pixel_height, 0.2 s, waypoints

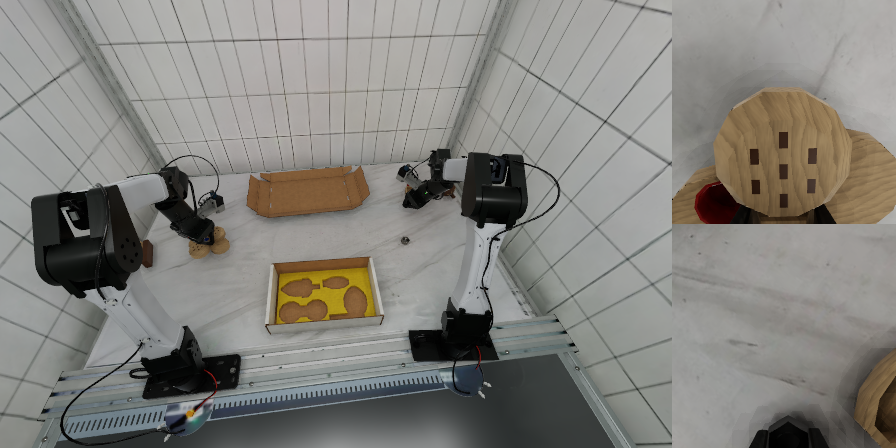R 259 657 680, -36 85 38, 73 1 68, 20. L -386 613 476, 8 99 15, 91 0 -42, 28. Camera 675, 0 75 66, 100 0 0

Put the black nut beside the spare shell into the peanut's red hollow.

R407204017499500500493 L220234080504482499489
